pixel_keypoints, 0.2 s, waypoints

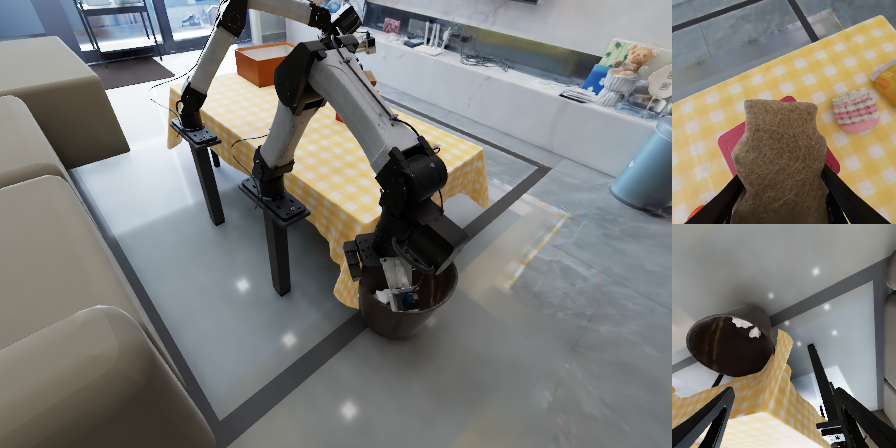R 82 93 626, -9 62 78, -97 12 -21, 94. L 75 -510 1142, 52 48 71, 31 66 -68, 62. Camera 553, 5 -73 -68

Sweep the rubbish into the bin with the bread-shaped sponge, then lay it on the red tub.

R556517500570565501513578499 L504245507524292510518282502
